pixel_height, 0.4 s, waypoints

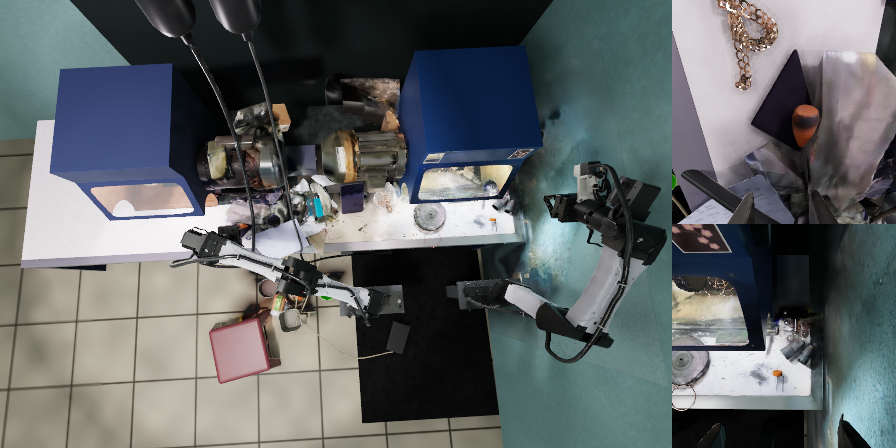R 592 839 221, -3 83 55, 100 0 6, 59. L -336 1107 160, 2 92 38, -2 -38 92, 28. Camera 1190, 0 98 18, 100 0 0

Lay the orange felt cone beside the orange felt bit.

R559198351500500500501 L235232087502498501501
